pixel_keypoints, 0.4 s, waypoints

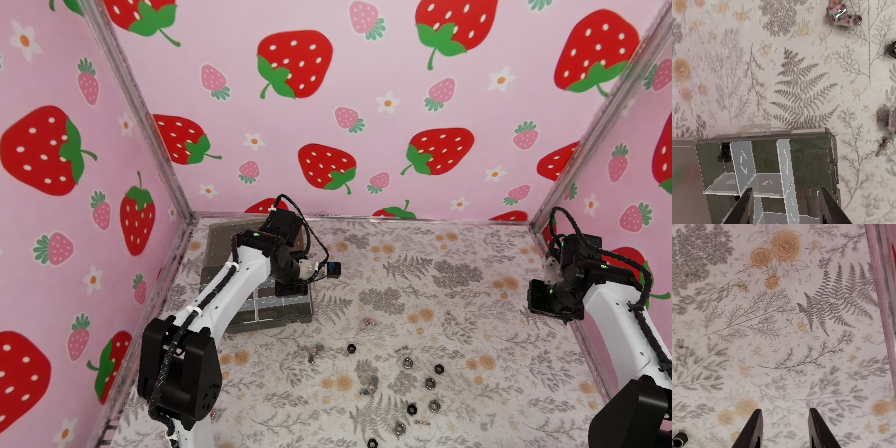R 461 188 809, 10 40 91, 96 20 -19, 31. L -80 145 862, 27 43 86, 2 89 -45, 43. Camera 890, 0 -67 -75

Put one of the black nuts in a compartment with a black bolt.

R727606500690619500714627500 L483664398493707407505660409
